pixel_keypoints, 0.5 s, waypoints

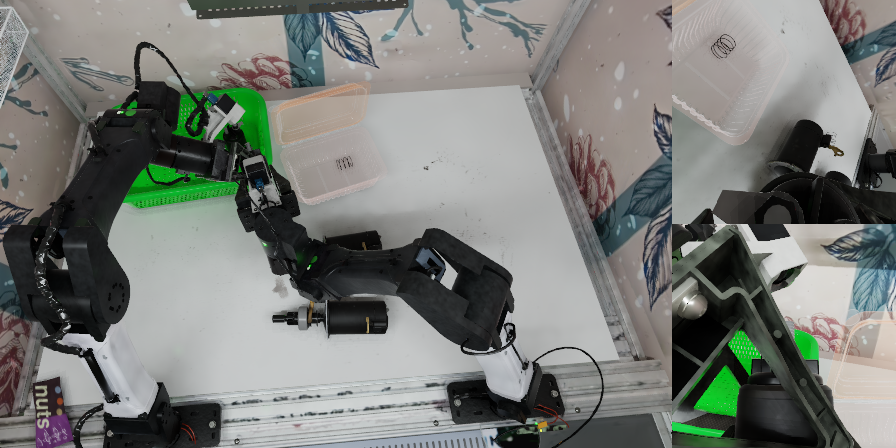R -143 -87 784, -35 -81 48, 94 -33 13, 50. L -153 -100 787, 82 15 55, 54 10 -84, 76. Camera 847, -1 -45 -89

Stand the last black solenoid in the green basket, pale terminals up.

R441509502415434506429426499 L351393486429416487407413493
